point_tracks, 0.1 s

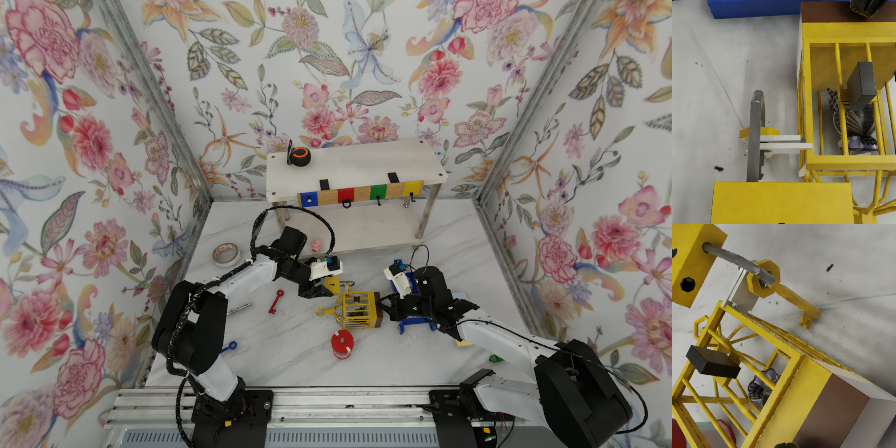R 126 228 828, -72 14 68, 68 -3 73, 0. L -21 182 849, 72 43 55, 3 76 -65, 54. Camera 878, -1 -64 -77
0: (417.6, 305.1, 0.747)
1: (377.6, 303.7, 0.821)
2: (381.5, 302.1, 0.836)
10: (296.8, 271.6, 0.784)
11: (329.1, 297.1, 0.825)
12: (328.7, 274.4, 0.873)

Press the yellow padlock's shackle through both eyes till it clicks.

0: (418.1, 307.3, 0.749)
1: (378.9, 306.6, 0.825)
2: (383.0, 305.1, 0.840)
10: (298.7, 266.9, 0.800)
11: (330.2, 285.8, 0.855)
12: (330.0, 275.8, 0.877)
